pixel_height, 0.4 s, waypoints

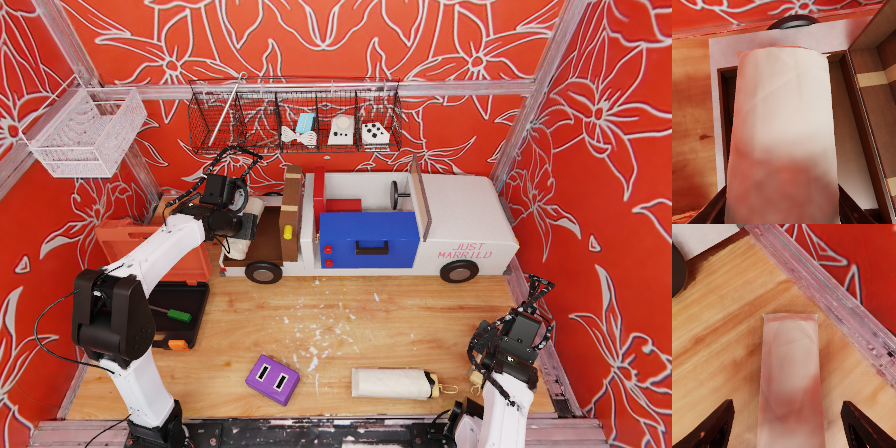R 379 805 316, 39 77 51, 79 0 -61, 78. L -254 715 601, 10 81 58, 99 1 -17, 58. Camera 874, -1 76 65, 100 1 0

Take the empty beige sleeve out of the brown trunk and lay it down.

R504342086499501500501 L230227226498510500459
